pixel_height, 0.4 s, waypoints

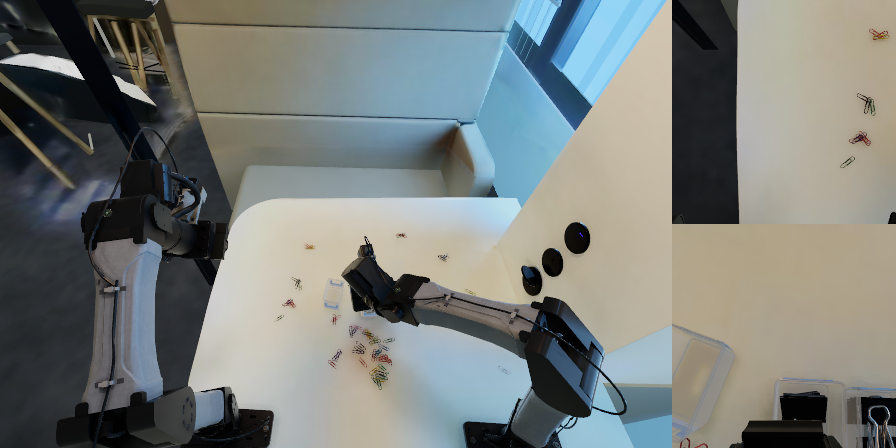R 79 738 389, -13 80 59, 98 1 20, 33. L -267 531 376, 2 88 47, 100 -1 -2, 92. Camera 846, 1 78 63, 100 -1 0

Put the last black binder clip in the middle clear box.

R372289103505512500495 L202245316500500500501
